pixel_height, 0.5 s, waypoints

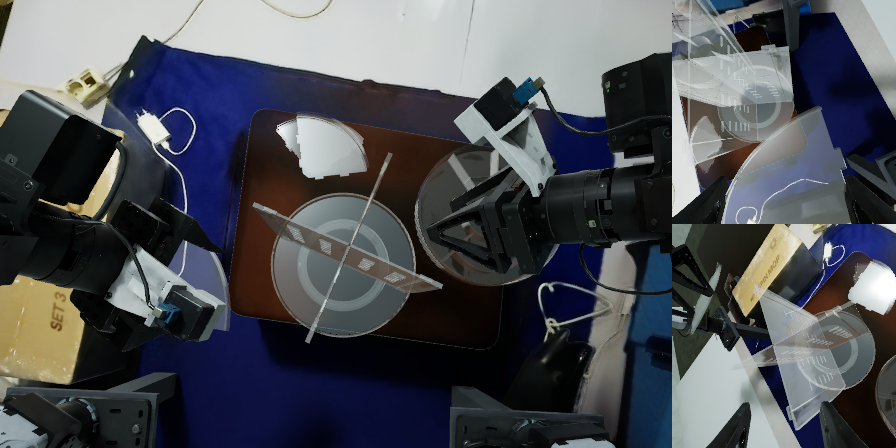R 112 468 83, -73 68 4, 57 58 58, 51. L -147 498 22, 50 85 -18, -46 9 -88, 83. Camera 835, 0 99 16, 100 0 0

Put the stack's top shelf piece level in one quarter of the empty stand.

R414269368469518525499 L280332355504497499490
